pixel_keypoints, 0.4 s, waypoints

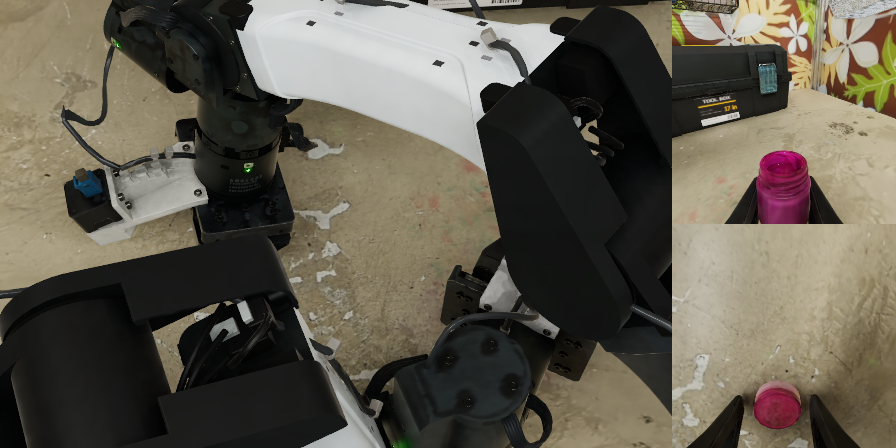R -84 12 823, -15 58 80, -27 -80 53, 51. L 156 5 747, 45 -76 47, 90 38 -23, 33. Camera 716, 0 -54 -84

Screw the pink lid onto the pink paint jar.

R403375500396552512386496489 L658722500754529501691490499
